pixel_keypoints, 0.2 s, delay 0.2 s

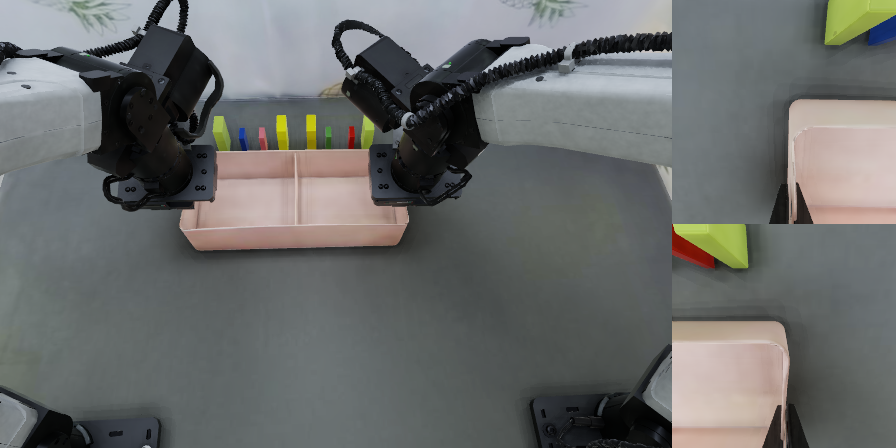R 87 -39 600, -4 26 97, 100 -2 5, 2. L -191 -34 586, -5 26 96, 100 -2 6, 2. Camera 571, 3 -44 -90

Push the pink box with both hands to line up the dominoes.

R588422492562471495576470494 L323427493363475495348476496
